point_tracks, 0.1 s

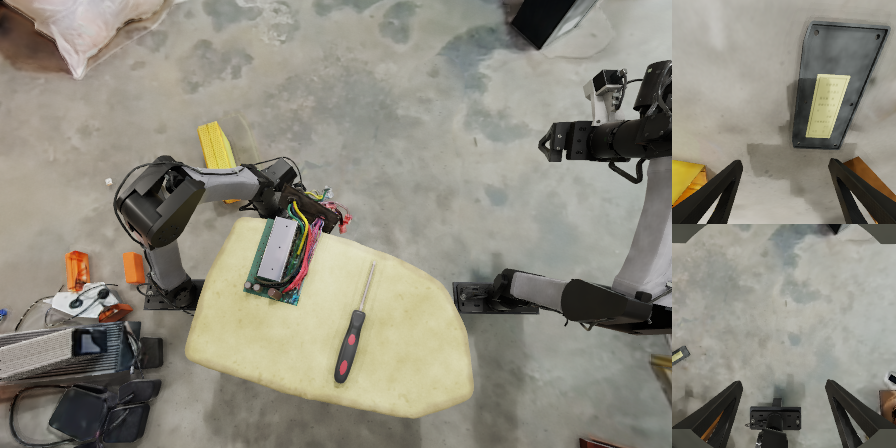R 450 -156 651, 0 -19 98, 100 1 0, 92. L -184 -22 998, 1 30 95, 57 78 -25, 92. Camera 985, -1 -29 -96
0: (619.4, 140.0, 0.533)
1: (539.4, 143.4, 0.651)
2: (597.1, 143.9, 0.651)
10: (265.8, 201.9, 0.883)
11: (284.2, 231.4, 0.984)
12: (264.4, 202.1, 1.012)

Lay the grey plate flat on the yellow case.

10: (273.6, 204.7, 0.876)
11: (300.4, 228.4, 0.976)
12: (282.6, 197.4, 1.005)
